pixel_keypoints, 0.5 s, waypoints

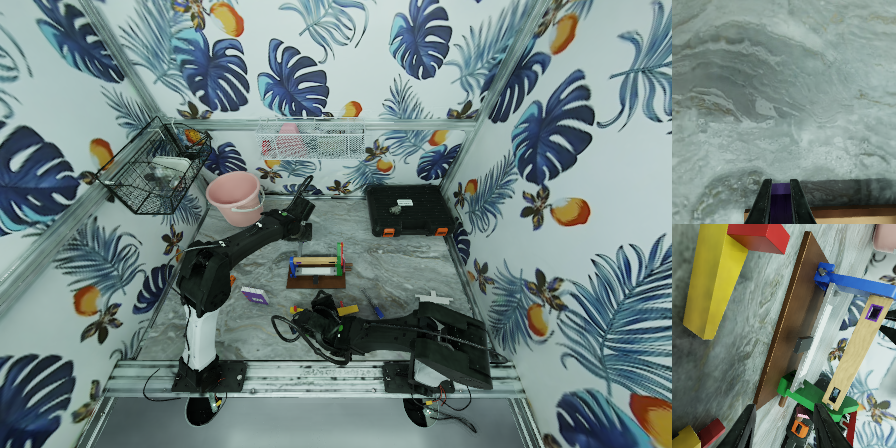R -43 251 743, -19 -27 95, -30 -90 -31, 42. L -137 42 875, 1 17 99, 100 1 -1, 14. Camera 808, 0 -63 -78

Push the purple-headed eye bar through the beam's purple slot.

R493648500490624502484598498 L459517484468523486462523486
